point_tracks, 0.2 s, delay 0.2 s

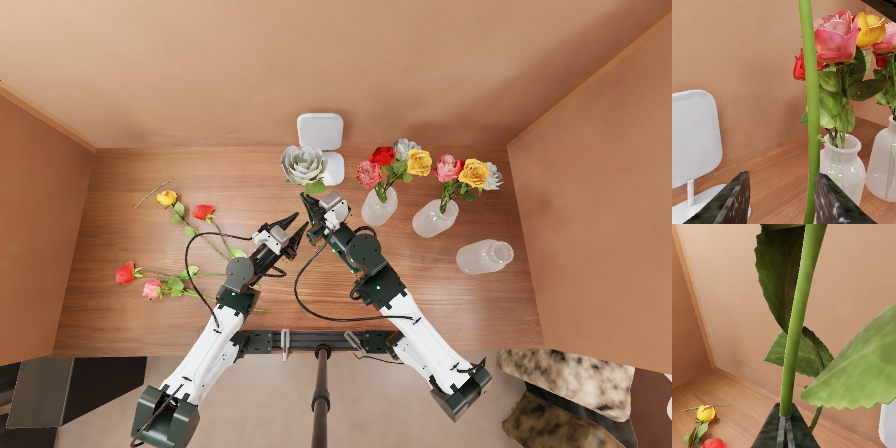R -67 -56 607, -67 -73 14, 73 -61 31, 3. L -89 -8 703, 67 -72 17, 74 66 -13, 34. Camera 998, 4 -24 -97
0: (342.0, 239.3, 0.590)
1: (300.7, 201.1, 0.603)
2: (308.8, 195.0, 0.610)
10: (265.8, 256.5, 0.682)
11: (308.0, 228.0, 0.699)
12: (292.4, 213.9, 0.706)

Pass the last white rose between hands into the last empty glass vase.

0: (384.7, 235.6, 0.554)
1: (346.3, 189.1, 0.568)
2: (354.2, 184.5, 0.573)
10: (248.5, 251.9, 0.711)
11: (284.0, 219.9, 0.754)
12: (267.9, 212.7, 0.772)
